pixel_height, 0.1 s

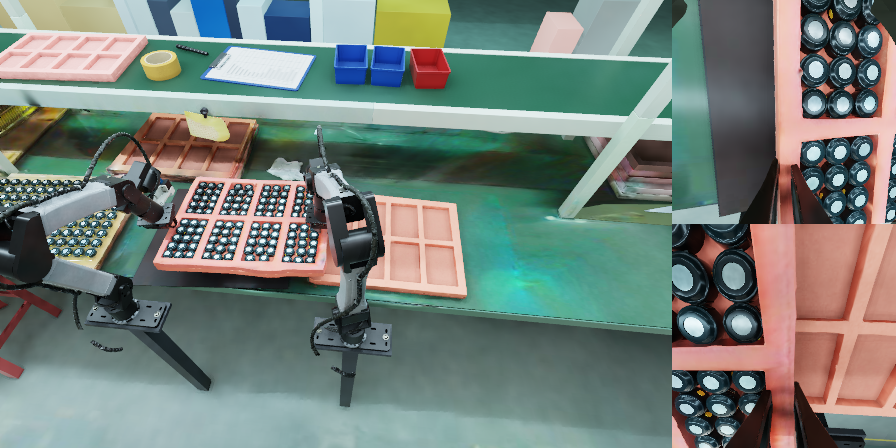R -32 828 642, -3 99 10, 100 4 -7, 21. L -490 830 663, 18 94 29, 98 -17 -5, 14. Camera 928, 0 78 63, 100 0 0

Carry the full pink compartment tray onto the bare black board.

R313221121509500500479 L162214124518499493486
